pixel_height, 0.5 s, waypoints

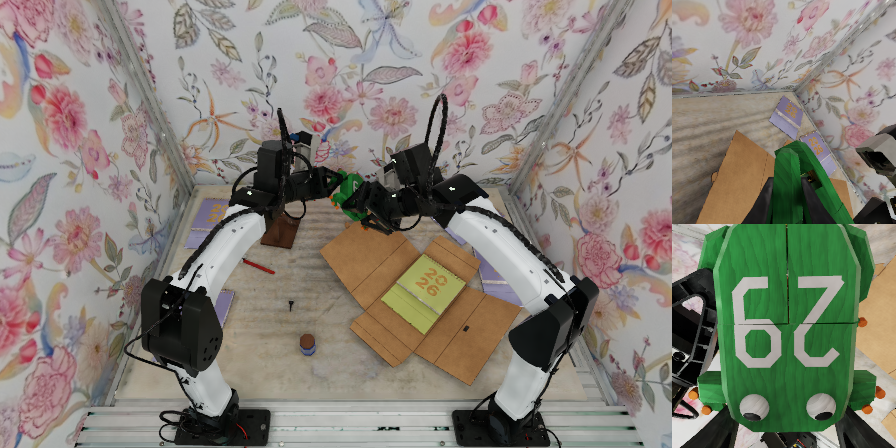R 50 571 505, -69 64 35, 67 74 -3, 64. L 5 549 592, 74 33 59, 64 -59 -49, 17. Camera 878, 1 77 64, 100 -1 0

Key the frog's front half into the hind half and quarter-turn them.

R357215307497500501460 L335178332501499501528
